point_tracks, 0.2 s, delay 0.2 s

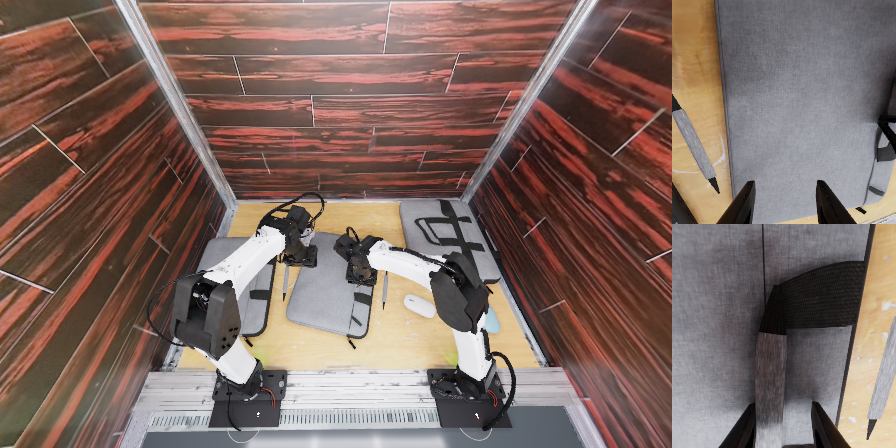R 90 206 806, 6 54 84, 98 13 -15, 41. L -94 134 758, 24 51 83, 96 2 -29, 40. Camera 801, -1 -63 -78
0: (362.3, 268.7, 0.705)
1: (352.6, 279.4, 0.810)
2: (369.4, 282.3, 0.801)
10: (294.6, 248.7, 0.659)
11: (316.8, 264.0, 0.749)
12: (300.5, 262.7, 0.767)

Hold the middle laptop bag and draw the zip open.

0: (363.7, 266.5, 0.646)
1: (351.1, 274.3, 0.757)
2: (369.3, 276.5, 0.753)
10: (294.6, 248.7, 0.659)
11: (317.0, 264.0, 0.749)
12: (300.3, 262.7, 0.767)
